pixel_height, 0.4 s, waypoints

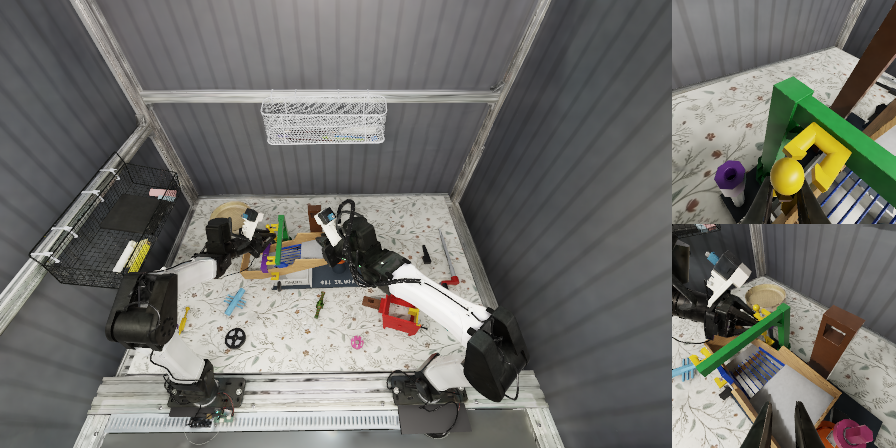R -46 635 459, -65 42 64, 70 1 71, 16. L -226 750 556, 67 37 64, 72 -16 -67, 15. Camera 894, -1 78 63, 100 1 0

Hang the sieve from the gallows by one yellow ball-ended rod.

R322239259500500500499 L271235146501500500485
